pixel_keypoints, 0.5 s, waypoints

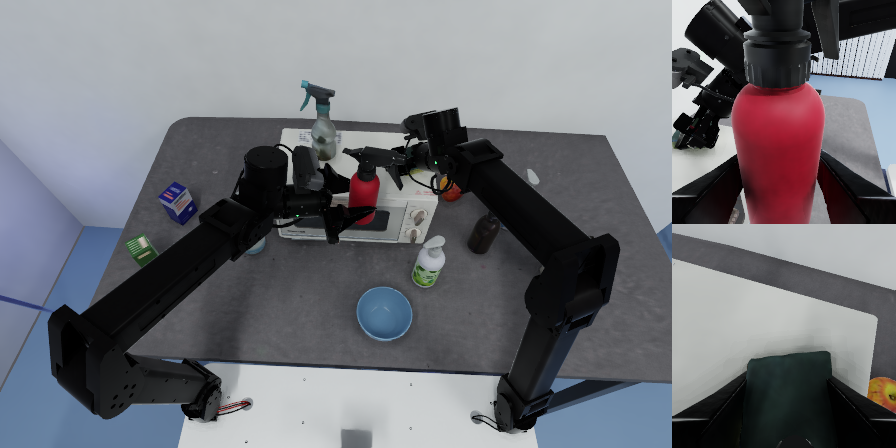R 167 -152 870, -21 -20 96, 96 -24 16, 50. L 50 -45 674, 95 -7 29, 22 81 -54, 48. Camera 845, 1 -56 -83

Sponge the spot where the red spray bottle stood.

R597408490552411488591397494 L461467500530470518526453483
